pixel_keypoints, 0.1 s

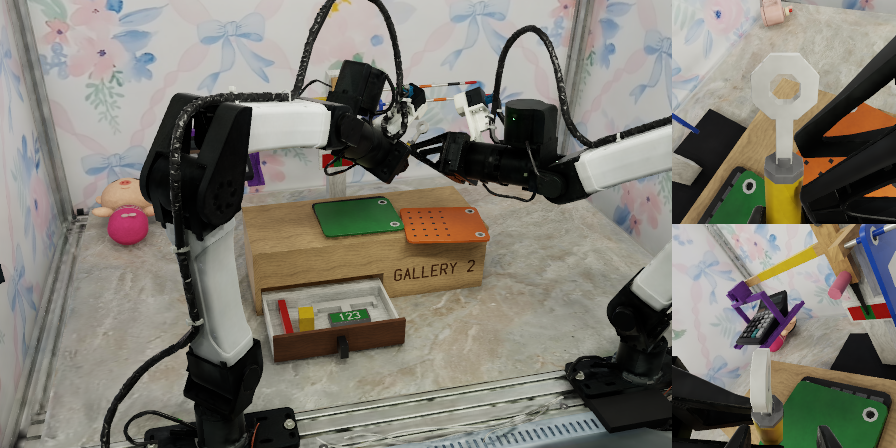R 140 -116 1107, -84 -18 52, 49 15 86, 34. L 101 -102 1111, 50 15 86, 68 55 -49, 14. Camera 701, 0 -87 -49

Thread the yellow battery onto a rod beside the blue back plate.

R647399501573376502584387498 L528382500565414504556404497
